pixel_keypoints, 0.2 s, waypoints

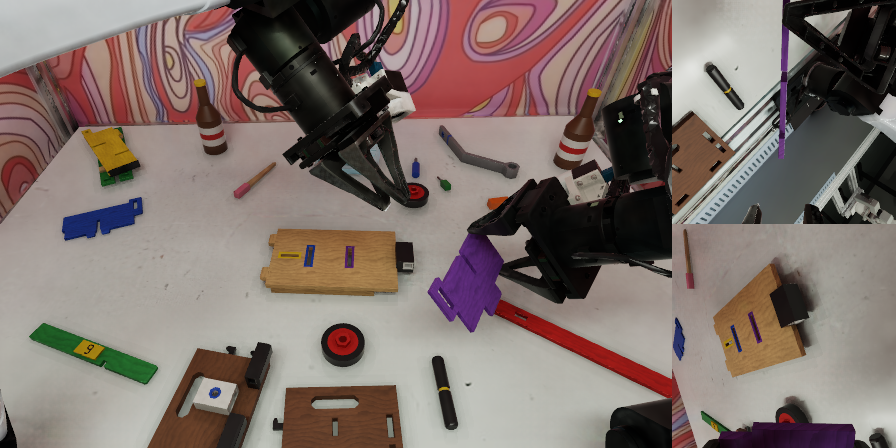R 173 27 485, -50 17 85, 60 77 20, 57. L 48 -29 413, 60 77 21, 62 -29 -73, 21. Camera 495, -3 -74 -68

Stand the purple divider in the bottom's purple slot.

R766510499648515508665552491 L473295500569441495536465503
